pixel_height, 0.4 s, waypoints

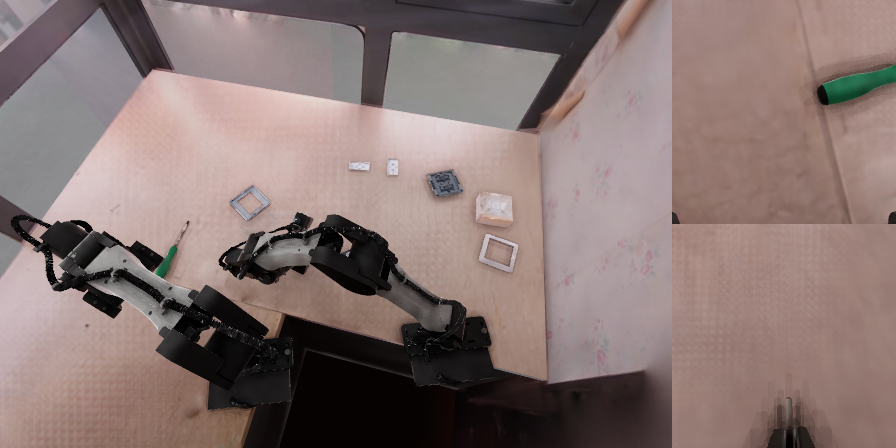R -100 848 405, 38 64 67, 88 -2 -48, 5. L -449 705 249, -31 93 17, 49 0 87, 94. Camera 865, -2 88 48, 100 2 0

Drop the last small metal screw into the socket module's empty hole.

R314237094455505497495 L141275165495513501501
